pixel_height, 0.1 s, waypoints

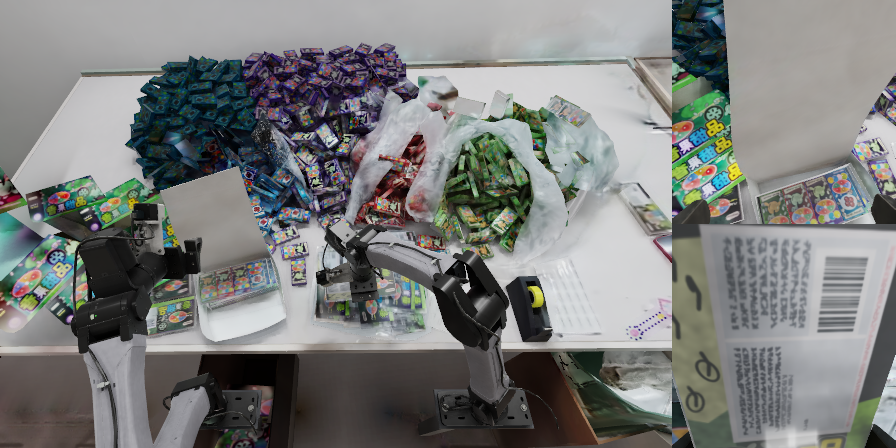R 46 875 396, 3 99 12, -11 -12 99, 88. L -346 611 369, 2 54 84, 100 0 -2, 92. Camera 917, -2 83 56, 100 3 0

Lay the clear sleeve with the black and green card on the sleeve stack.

R361282041499500500497 L175244304
